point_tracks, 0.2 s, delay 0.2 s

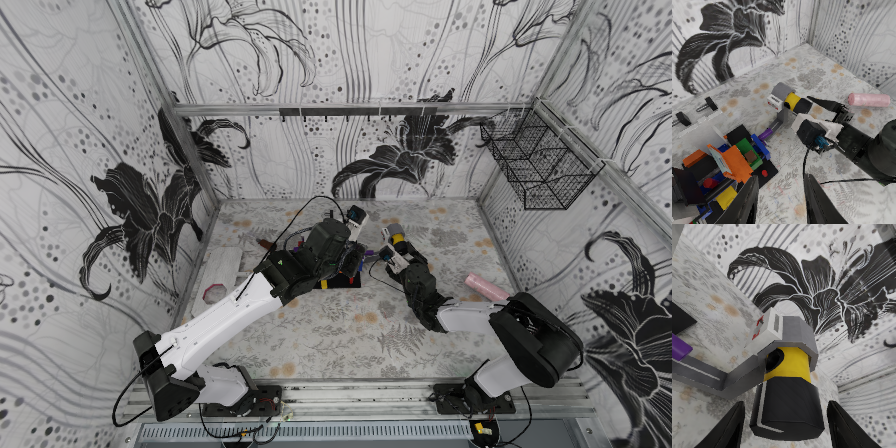R 206 85 890, -6 -63 77, 69 -58 -43, 63. L 52 54 698, 54 -16 83, 78 48 -41, 32. Camera 895, -1 -64 -77
0: (411.7, 281.4, 0.798)
1: (391.5, 258.2, 0.908)
2: (412.3, 244.0, 0.873)
10: (329.9, 258.6, 0.598)
11: (365.6, 251.4, 0.687)
12: (348.6, 240.7, 0.709)

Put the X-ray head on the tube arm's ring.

0: (418.1, 291.1, 0.772)
1: (396.9, 268.7, 0.887)
2: (416.3, 252.1, 0.850)
10: (329.9, 258.6, 0.599)
11: (365.8, 251.5, 0.687)
12: (348.4, 240.6, 0.709)
